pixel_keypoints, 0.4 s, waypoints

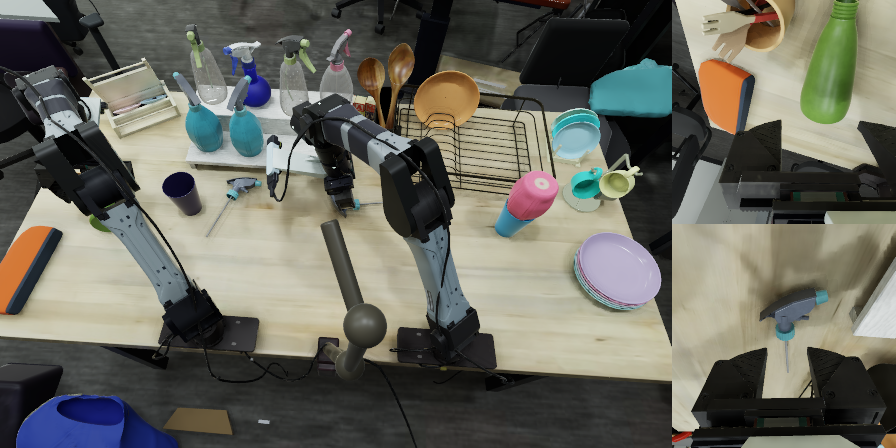R 28 -75 937, 23 44 87, -10 -88 47, 48. L -557 -67 891, -17 73 66, 96 -2 27, 92. Camera 849, 1 -49 -87

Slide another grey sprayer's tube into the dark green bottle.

R504423528516479528513448523 L255406547294465549237465543
